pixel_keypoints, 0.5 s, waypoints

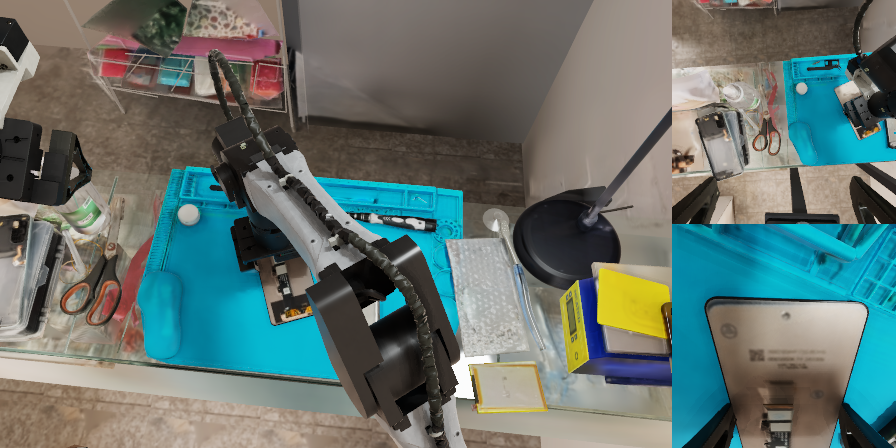R -79 51 806, 1 48 88, 96 -24 13, 73. L -289 -55 535, 7 3 100, 99 15 -7, 93. Camera 753, 0 -47 -88

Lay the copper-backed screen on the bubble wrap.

R433467444416545452471524450
